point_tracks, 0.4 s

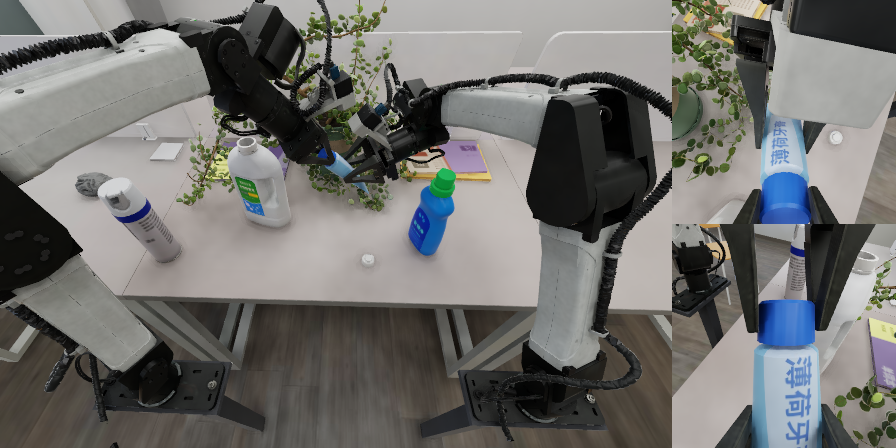R 21 -108 559, -91 39 15, -27 -81 52, 41. L -20 -128 507, 58 30 76, 40 70 -59, 30. Camera 548, -1 -64 -77
0: (402.7, 144.1, 0.541)
1: (350.9, 181.4, 0.543)
2: (342.3, 159.7, 0.575)
10: (276.3, 114.3, 0.416)
11: (330.4, 161.6, 0.492)
12: (320.0, 146.5, 0.522)

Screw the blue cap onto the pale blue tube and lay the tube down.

0: (402.1, 143.9, 0.540)
1: (347.2, 173.3, 0.552)
2: (344.3, 166.1, 0.562)
10: (276.1, 115.7, 0.415)
11: (322.6, 173.6, 0.494)
12: (324.8, 138.2, 0.521)
